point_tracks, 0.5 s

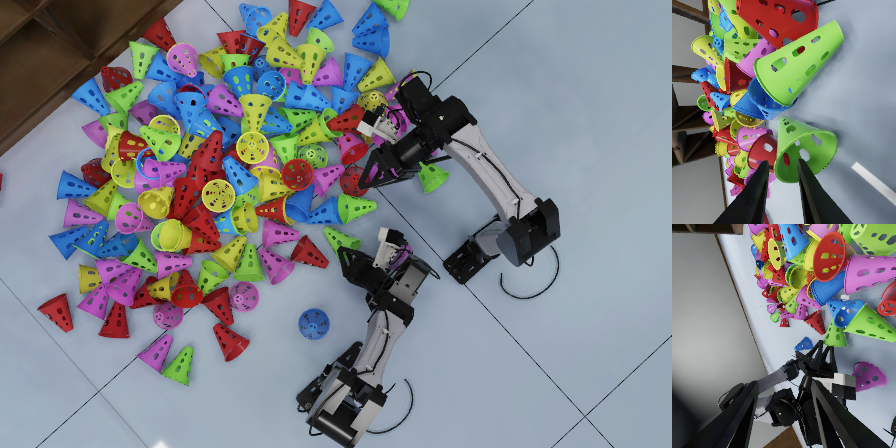R 68 -83 1257, -71 55 45, 48 -8 87, 57. L 25 65 1434, -57 -55 61, 57 28 77, 31. Camera 1499, 0 -5 -100
0: (417.3, 145.5, 1.204)
1: (361.8, 182.6, 1.224)
2: (378.9, 181.5, 1.291)
10: (379.8, 285.2, 1.361)
11: (353.4, 255.5, 1.454)
12: (340.8, 250.0, 1.414)

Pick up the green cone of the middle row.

0: (417.3, 145.5, 1.204)
1: (361.6, 182.6, 1.223)
2: (379.0, 181.5, 1.292)
10: (378.3, 282.2, 1.361)
11: (350.5, 250.9, 1.448)
12: (340.1, 247.1, 1.415)
